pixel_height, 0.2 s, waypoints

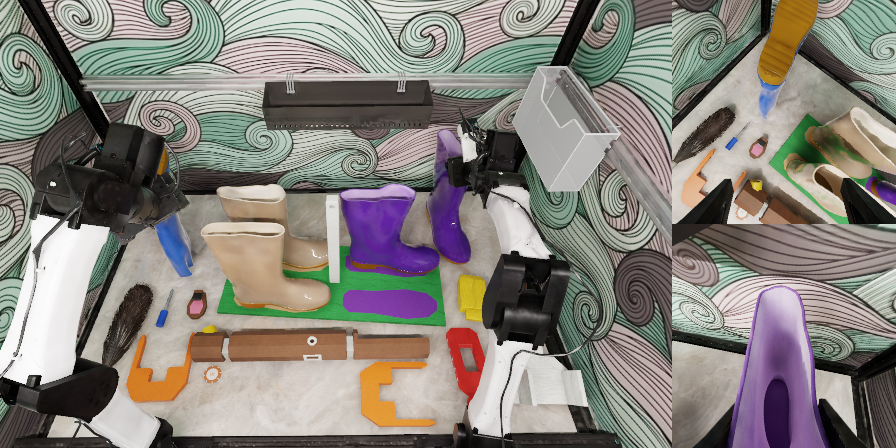R 298 638 727, -11 50 86, 98 -9 17, 54. L -335 507 460, -25 76 59, 80 -18 57, 78. Camera 888, -1 77 64, 100 1 0

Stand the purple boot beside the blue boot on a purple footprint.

R460162253500500500460 L153211381500500500501
